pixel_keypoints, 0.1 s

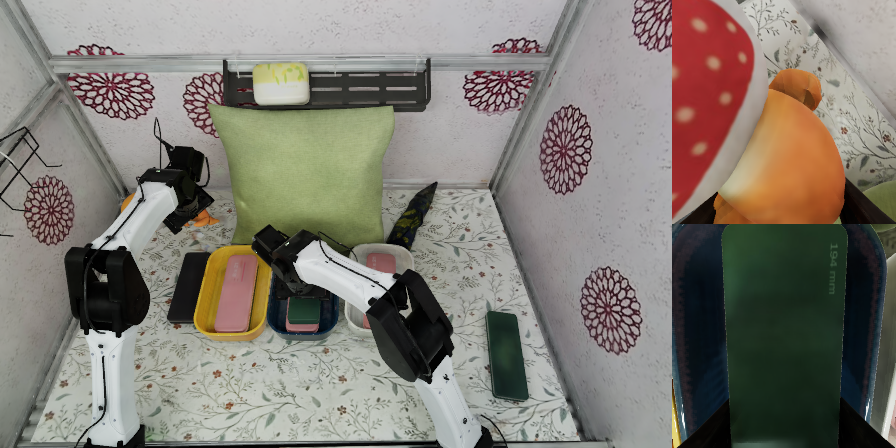R -70 154 900, 5 39 92, 100 -2 -4, 70. L -379 -27 994, -30 21 93, 65 -67 36, 69. Camera 878, 0 -64 -77

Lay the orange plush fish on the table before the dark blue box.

R463587518458603516478603519 L350466500360476493345494507
